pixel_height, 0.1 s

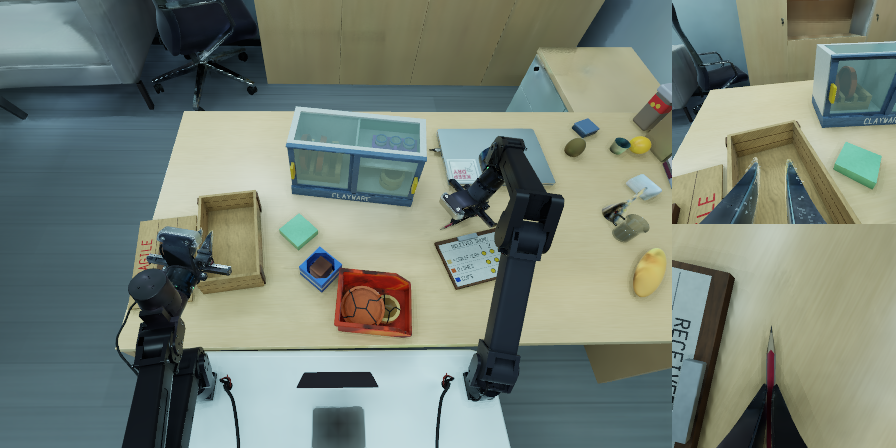R 351 852 535, -35 91 -21, -47 3 88, 5. L -265 675 379, 16 17 97, 99 0 -16, 18. Camera 866, 2 85 52, 100 -2 0

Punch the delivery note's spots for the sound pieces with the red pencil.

R462218042507503487495 L204236191500500500501
